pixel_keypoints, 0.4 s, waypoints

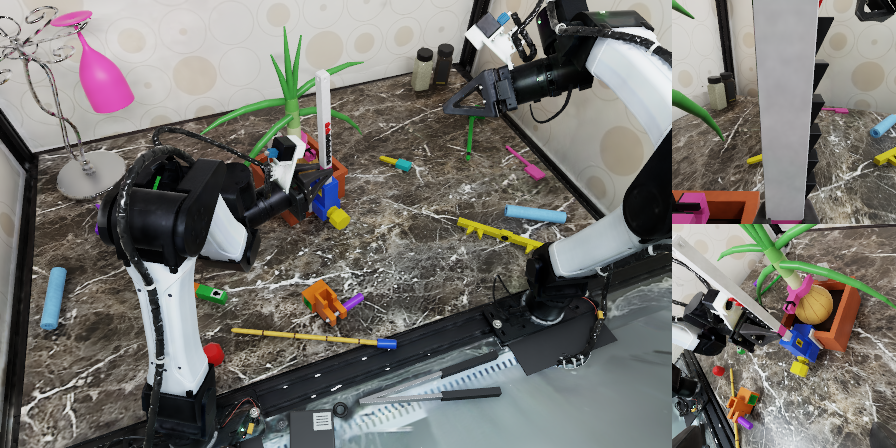R 193 -191 727, -89 20 41, 36 -26 90, 94. L -24 -96 826, 79 -49 37, 61 62 -50, 16. Camera 730, 0 -62 -78

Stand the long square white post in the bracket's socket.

R686285525605331542617326523 L431463494490418496484409485
